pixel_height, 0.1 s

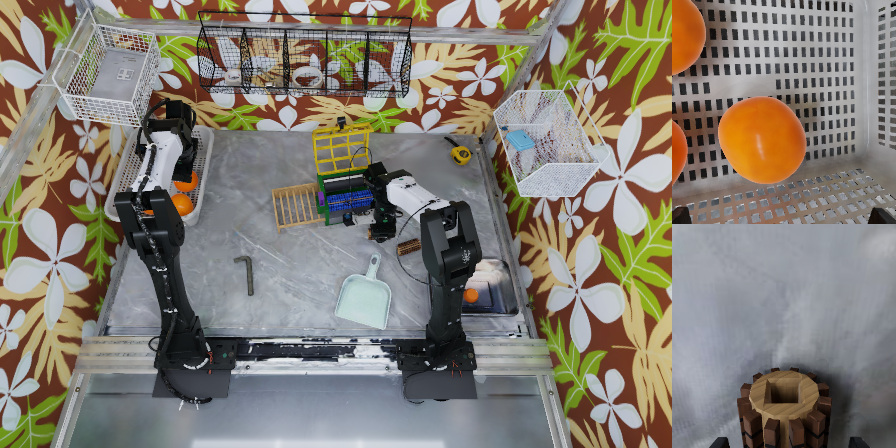R 151 952 511, 0 100 0, -1 0 100, 54. L -432 852 671, -34 89 30, 6 -29 95, 85. Camera 981, 2 87 49, 100 -2 0

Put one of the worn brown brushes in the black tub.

R380233024500499500501 L183165129500500500501
